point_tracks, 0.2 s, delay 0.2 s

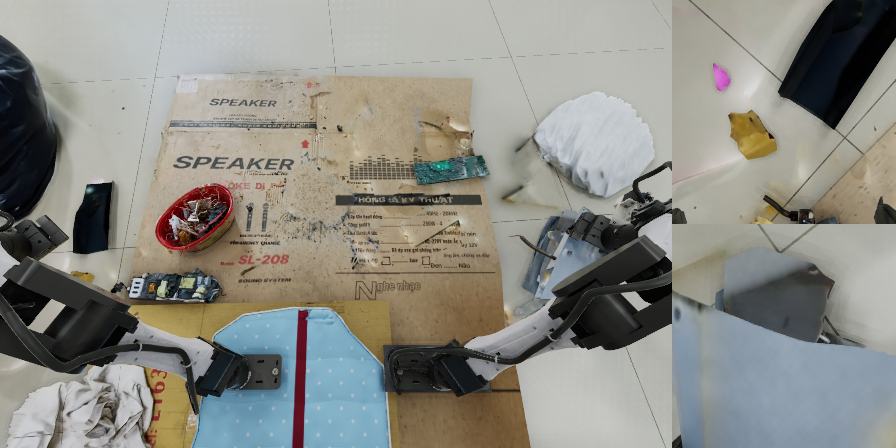R 591 38 791, 14 7 99, 85 50 -16, 86. L -609 56 698, -28 10 95, 70 -66 28, 92. Camera 834, -1 -40 -92
0: (625.4, 238.5, 0.673)
1: (567.5, 228.8, 0.800)
2: (611.7, 251.7, 0.783)
10: (1.4, 249.6, 0.583)
11: (64.9, 233.3, 0.713)
12: (13.6, 270.2, 0.682)

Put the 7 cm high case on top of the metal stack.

0: (616.6, 240.7, 0.693)
1: (569.3, 236.2, 0.817)
2: (595.9, 250.5, 0.806)
10: (1.4, 249.6, 0.583)
11: (64.9, 233.4, 0.713)
12: (13.7, 270.1, 0.682)
